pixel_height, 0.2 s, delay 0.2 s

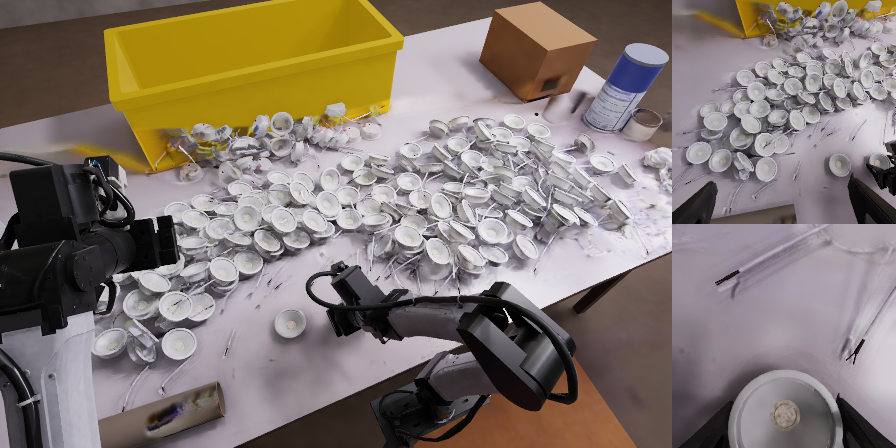R 27 853 403, -26 85 46, 87 0 49, 72. L -289 473 336, -12 71 69, 98 0 17, 91. Camera 874, 0 79 61, 100 0 0

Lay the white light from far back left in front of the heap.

R348301073500499500520 L138239402500500500501
